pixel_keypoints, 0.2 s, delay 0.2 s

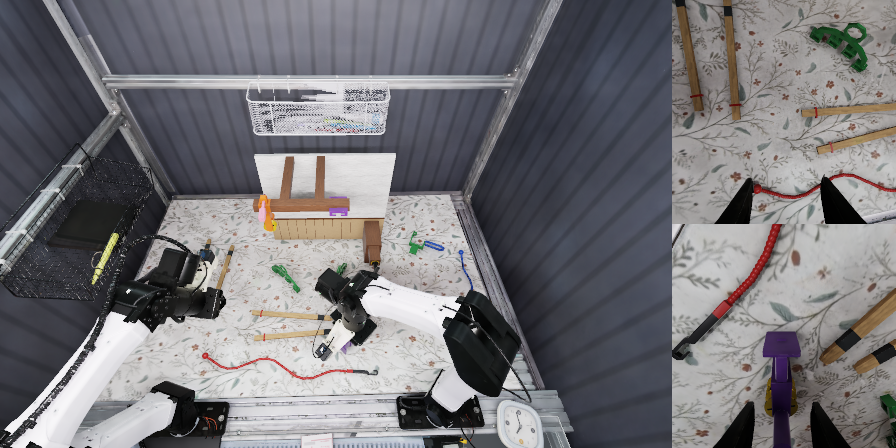R 40 289 827, -3 63 78, -71 -56 42, 37. L -301 188 767, 12 23 97, 99 8 -14, 44. Camera 891, 0 -64 -77

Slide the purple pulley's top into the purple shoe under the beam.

R517639520524680513506654519 L349616501391617500365613501
